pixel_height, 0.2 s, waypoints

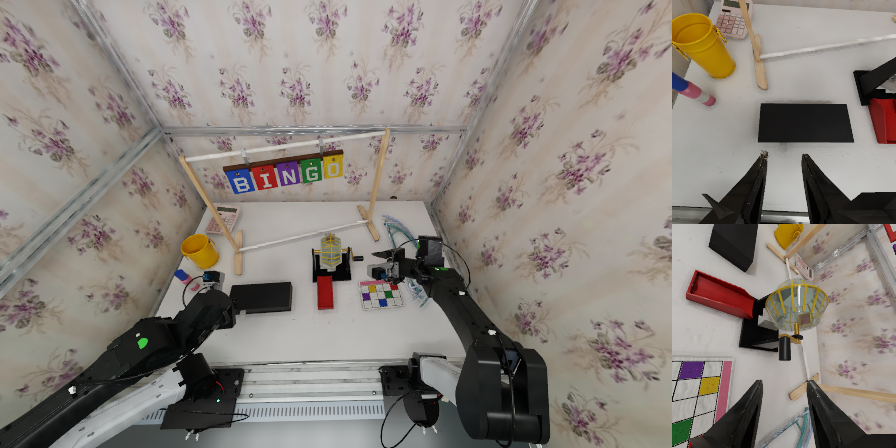R 134 626 365, -73 50 48, -5 -72 69, 45. L -308 628 228, -5 74 67, 100 -1 8, 36. Camera 791, 1 77 64, 100 -1 0

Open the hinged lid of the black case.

R375261165501500500499 L226312142493500501499
